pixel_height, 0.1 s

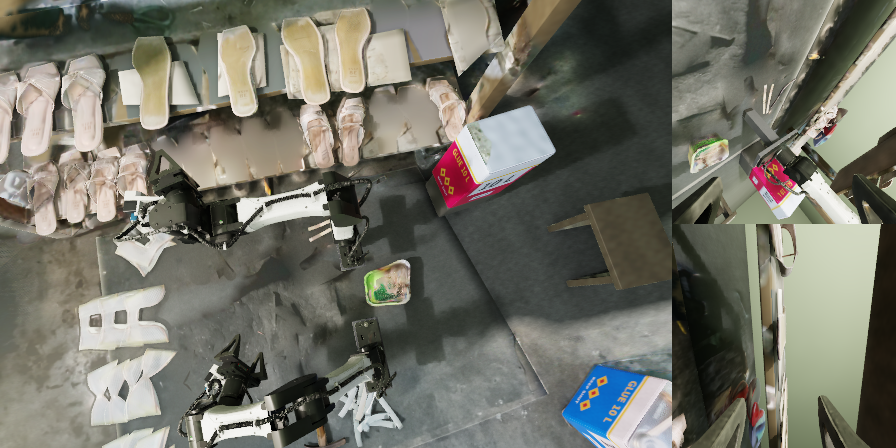R -371 683 311, -43 3 90, -1 -100 3, 52. L -242 981 -111, 11 59 80, -51 -66 55, 94. Camera 1294, 0 97 24, 100 0 0

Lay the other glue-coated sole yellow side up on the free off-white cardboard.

done
